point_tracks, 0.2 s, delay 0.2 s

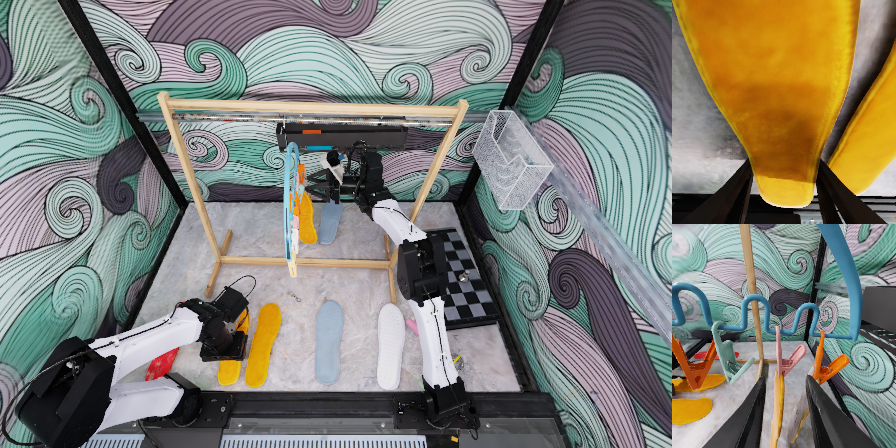R -75 -119 859, -100 -6 7, 10 -79 61, 38. L -291 365 821, 0 67 74, 100 -2 1, 59. Camera 877, -1 -65 -76
0: (351.4, 185.5, 0.850)
1: (308.7, 190.4, 0.841)
2: (311.7, 176.4, 0.877)
10: (218.8, 338.7, 0.732)
11: (245.9, 354.9, 0.822)
12: (217.2, 355.7, 0.821)

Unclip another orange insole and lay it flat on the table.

10: (218.6, 338.7, 0.732)
11: (244.6, 355.5, 0.820)
12: (217.6, 356.0, 0.819)
